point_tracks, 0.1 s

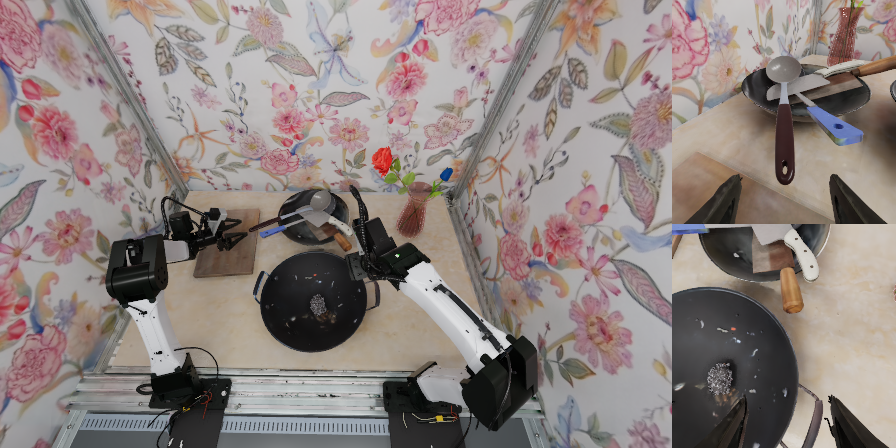R 70 105 785, -20 11 97, 94 -26 22, 64. L -333 15 986, 85 -27 45, 50 67 -55, 63. Camera 875, 1 -64 -77
0: (375.7, 262.6, 0.669)
1: (347.3, 265.9, 0.776)
2: (375.1, 257.3, 0.795)
10: (204.0, 238.3, 0.932)
11: (244.4, 236.7, 0.963)
12: (236.8, 220.5, 1.009)

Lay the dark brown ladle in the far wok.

0: (375.8, 262.7, 0.669)
1: (347.3, 266.0, 0.776)
2: (375.1, 257.4, 0.795)
10: (201.3, 236.0, 0.921)
11: (242.2, 234.9, 0.950)
12: (235.1, 218.4, 0.996)
